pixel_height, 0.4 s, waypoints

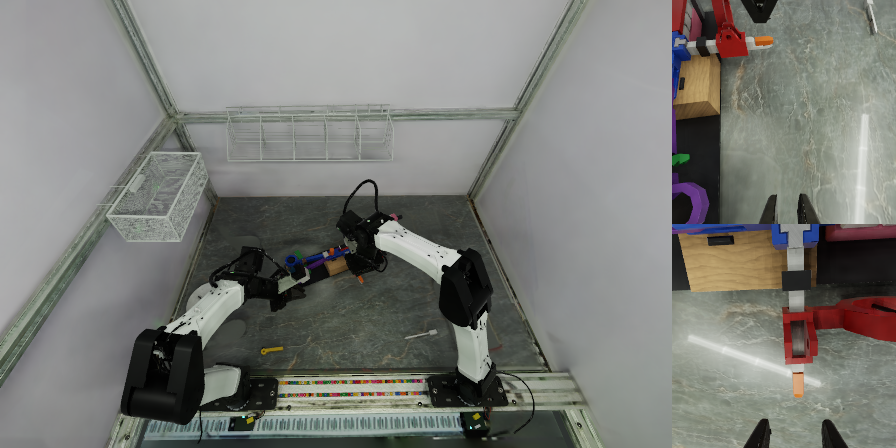R 87 759 433, -3 100 7, 92 0 39, 31. L -97 754 354, 74 64 19, 26 -1 -96, 13. Camera 871, 1 77 64, 100 -1 0

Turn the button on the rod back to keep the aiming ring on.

R363273102494499497499 L301293117500500500499
